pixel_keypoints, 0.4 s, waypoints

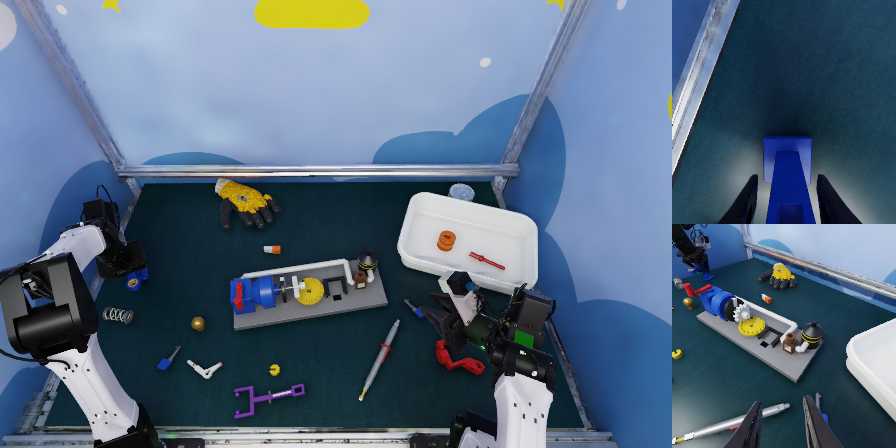R 188 160 757, -65 -27 71, 71 -54 45, 28. L -526 116 992, -14 38 91, 90 -34 28, 43. Camera 883, 0 -64 -77

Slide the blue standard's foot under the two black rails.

R651663500586633498603608502 L281544501309559501287570503
